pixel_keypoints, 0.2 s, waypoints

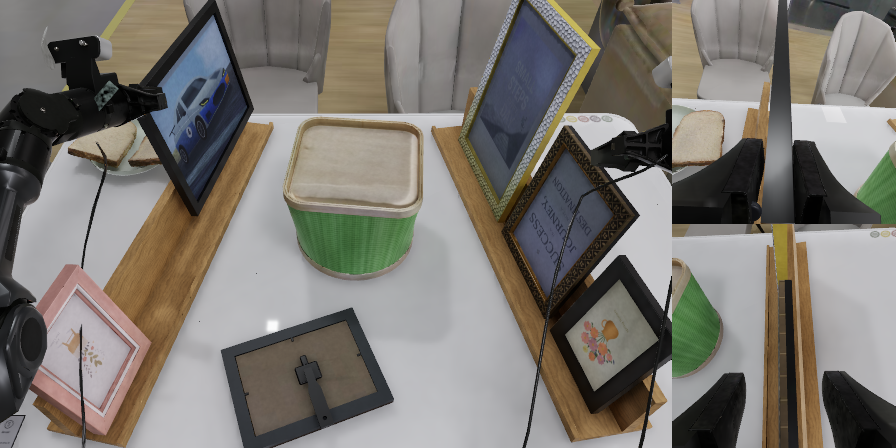R 365 -85 635, -22 -1 97, 97 0 22, 48. L -284 -190 749, 27 -39 88, 96 3 -28, 15. Camera 706, -1 -67 -75

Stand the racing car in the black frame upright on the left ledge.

R868378500762399500810401501 L256335503318312506306312501
